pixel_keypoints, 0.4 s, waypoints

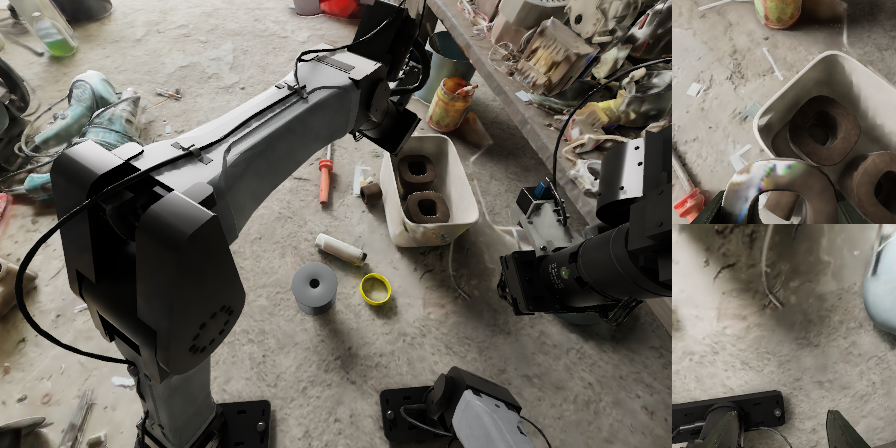R 254 89 368, 10 36 93, 99 -6 -8, 52. L 103 -171 506, 41 -9 91, 76 59 -29, 54. Camera 550, 3 -49 -87

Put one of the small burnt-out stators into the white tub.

R755572500657600501717596500 L594315485611341492596329469
